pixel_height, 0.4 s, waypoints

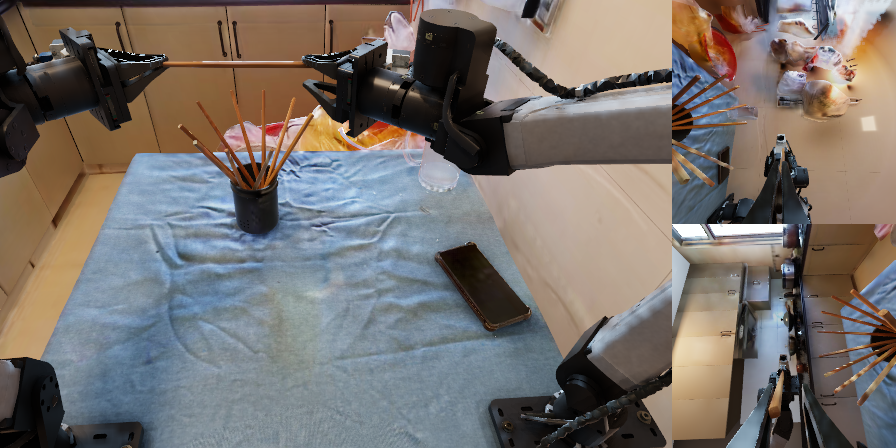R -20 235 534, -82 3 58, 2 100 -2, 29. L -210 228 526, 72 0 69, -1 -100 2, 5. Camera 544, 3 68 73, 100 -4 0

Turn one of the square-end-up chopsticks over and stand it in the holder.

R313071311501500500503 L158063316500500500495
